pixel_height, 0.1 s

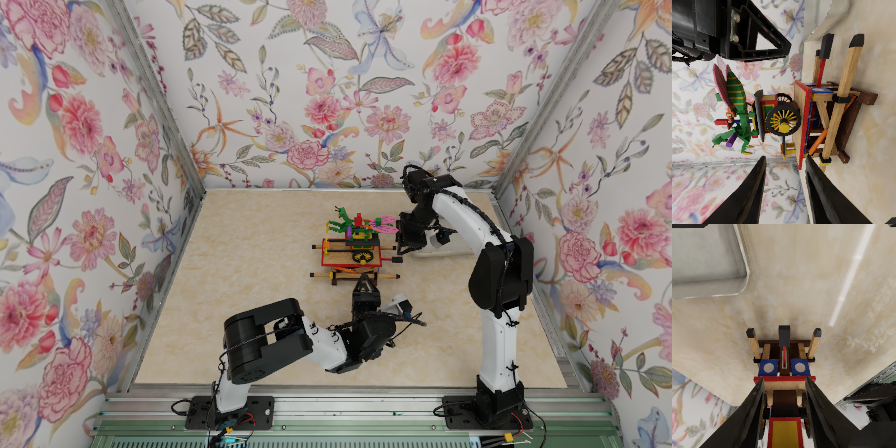R 189 748 539, -28 96 0, -1 0 -100, 40. L 79 744 418, 1 9 100, 0 100 -9, 39. Camera 876, 0 77 64, 100 -1 0

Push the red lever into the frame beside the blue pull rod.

done
